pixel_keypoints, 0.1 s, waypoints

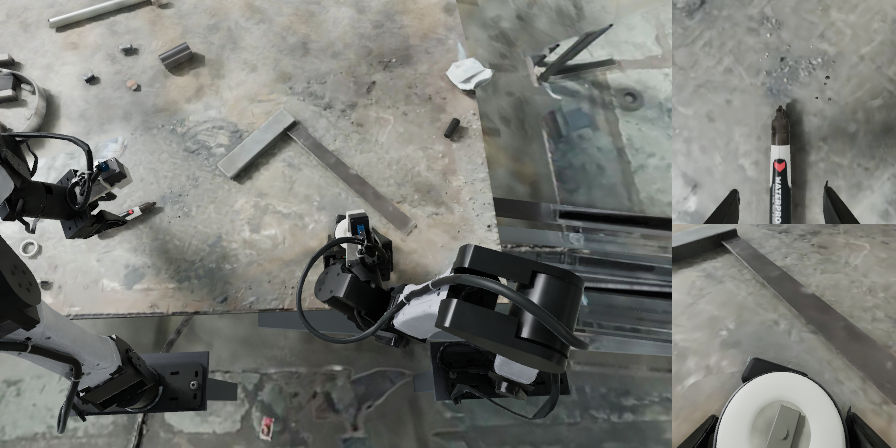R 30 25 907, -14 -65 75, 99 -14 7, 75. L -395 -26 887, 46 8 89, 46 83 -31, 49. Camera 881, 1 -34 -94

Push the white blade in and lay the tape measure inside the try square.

R528593501486527500545514502 L216465500286503499273453501
